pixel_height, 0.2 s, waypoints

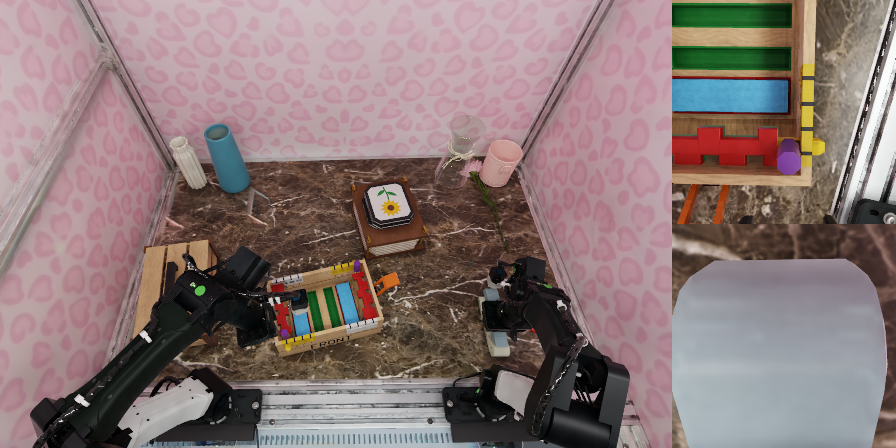R 368 913 316, -1 99 16, 100 1 -1, 37. L -147 769 261, 33 94 8, 23 0 -97, 32. Camera 940, -2 83 55, 100 2 0

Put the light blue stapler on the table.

R494321028501498499522 L272326170501501499499
